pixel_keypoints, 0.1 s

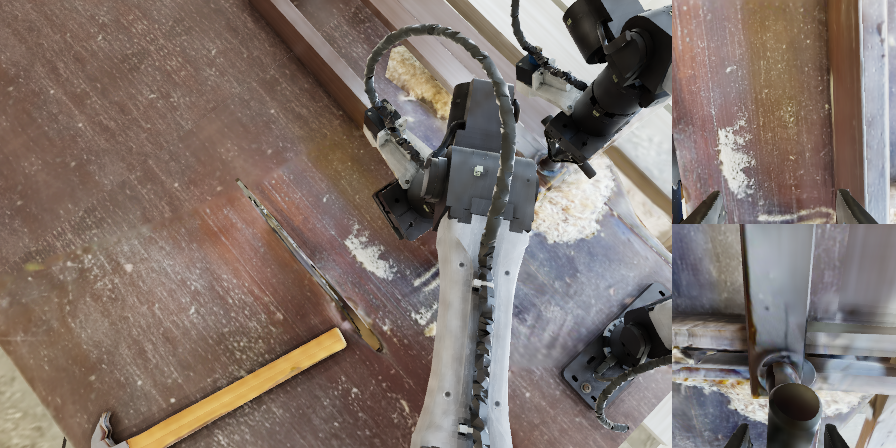R 312 -106 729, 1 28 96, 75 -64 18, 41. L 85 -38 678, -23 -5 97, 81 -56 17, 60. Camera 780, 0 -26 -97

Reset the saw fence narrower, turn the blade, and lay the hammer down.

R771318500713406499745362501 L666451517637421512590476511
